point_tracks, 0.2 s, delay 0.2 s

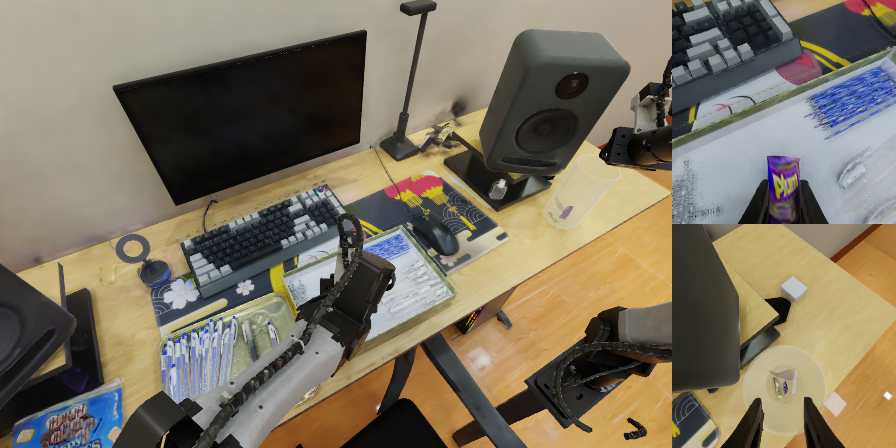R 554 -138 674, 17 -7 98, 97 18 -16, 31. L 22 110 672, 0 -18 98, 100 -1 0, 23. Camera 644, 0 -64 -77
0: (659.6, 145.5, 0.556)
1: (599.4, 153.2, 0.678)
2: (627.6, 156.9, 0.670)
10: (349.6, 304.4, 0.554)
11: (358.0, 279.2, 0.672)
12: (336.5, 279.5, 0.673)

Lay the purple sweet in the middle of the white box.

0: (659.6, 145.6, 0.556)
1: (599.2, 153.2, 0.678)
2: (627.7, 157.0, 0.670)
10: (348.5, 313.8, 0.573)
11: (356.1, 291.2, 0.692)
12: (336.7, 291.1, 0.692)
